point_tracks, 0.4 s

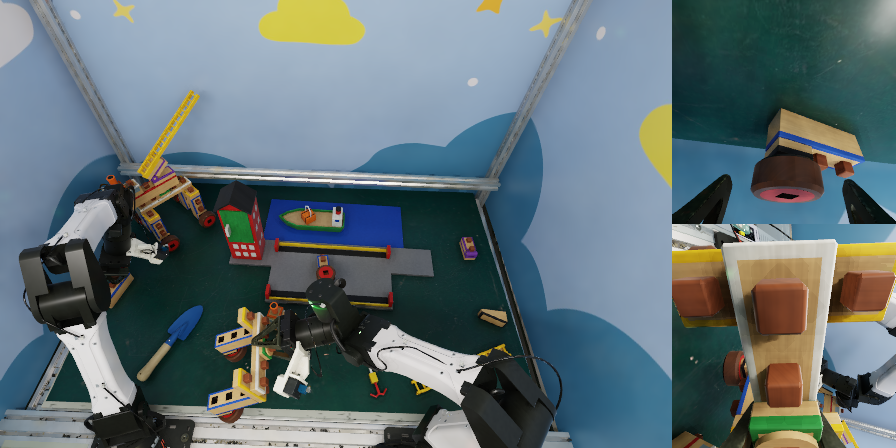R -150 242 727, -93 29 21, -35 -63 -69, 31. L -569 113 949, -37 65 66, 21 76 -62, 80. Camera 901, 3 -62 -78
0: (316.4, 331.1, 0.702)
1: (267.6, 349.6, 0.745)
2: (254.9, 339.2, 0.710)
10: (117.6, 238.7, 0.869)
11: (115.7, 283.5, 0.918)
12: (121.7, 251.7, 0.980)

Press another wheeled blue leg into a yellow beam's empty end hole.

0: (316.0, 330.7, 0.703)
1: (263.5, 344.9, 0.737)
2: (258.6, 340.7, 0.723)
10: (114.4, 241.4, 0.874)
11: (113.3, 285.5, 0.925)
12: (118.7, 253.1, 0.986)
